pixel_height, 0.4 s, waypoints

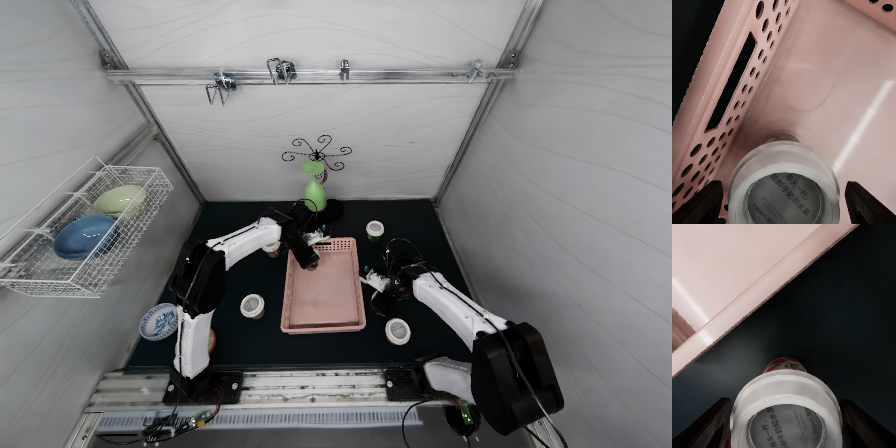R 152 723 291, -20 97 14, 60 1 80, 80. L -98 718 454, 28 95 14, 49 -2 -87, 85. Camera 794, 0 76 65, 100 0 0

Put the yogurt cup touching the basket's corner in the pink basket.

R382299071500500500487 L290245132498470503501
